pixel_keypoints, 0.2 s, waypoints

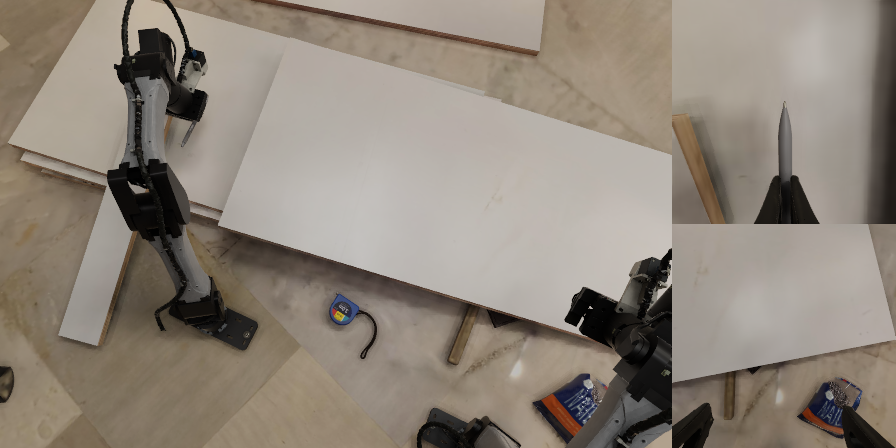R 445 147 789, 23 -12 97, 89 42 -16, 93. L -316 -253 1084, 13 6 99, 95 28 -14, 8. Camera 1100, 0 -33 -95

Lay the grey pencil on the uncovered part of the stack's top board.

L342317552367339548359336546
